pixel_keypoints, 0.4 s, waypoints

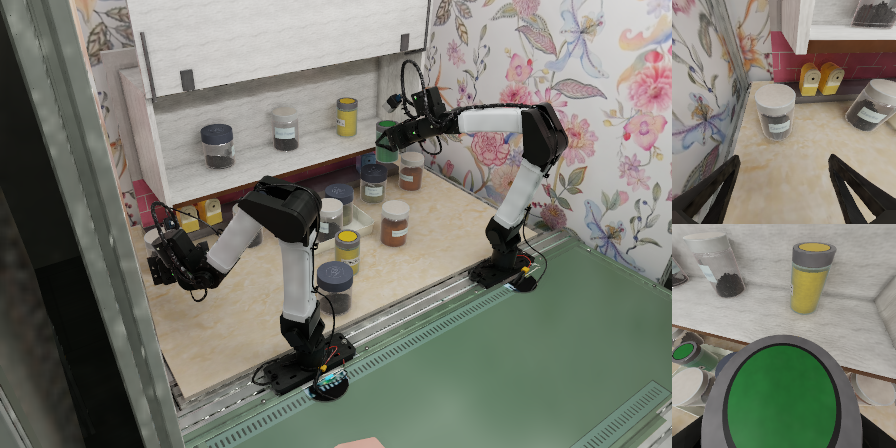R 148 -249 1516, -66 9 74, 66 -40 63, 68. L -383 80 1239, -43 -16 89, 89 -27 38, 91. Camera 866, 0 -84 -54

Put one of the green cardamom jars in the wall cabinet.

R592341501555353513571346500 L347572506363543506313564504
